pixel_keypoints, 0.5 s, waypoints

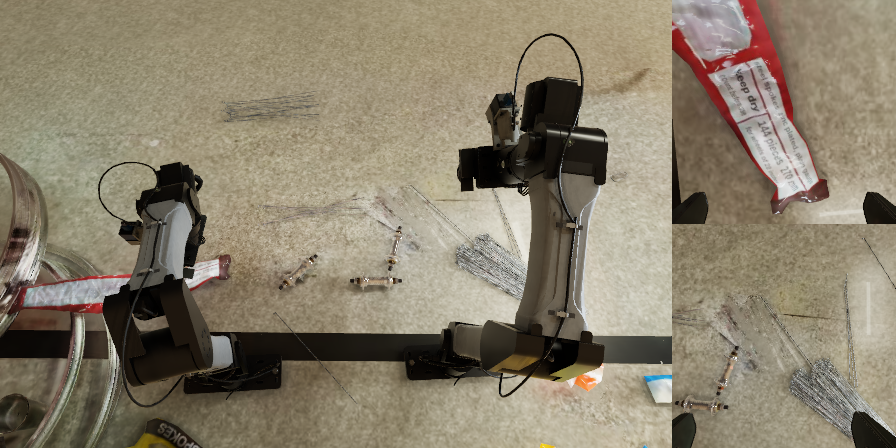R 267 -93 722, -4 -3 100, 100 -7 4, 92. L -329 65 872, -33 42 84, 6 -88 47, 92. Camera 922, -1 -46 -89

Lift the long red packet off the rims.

L347518532343524521345593523
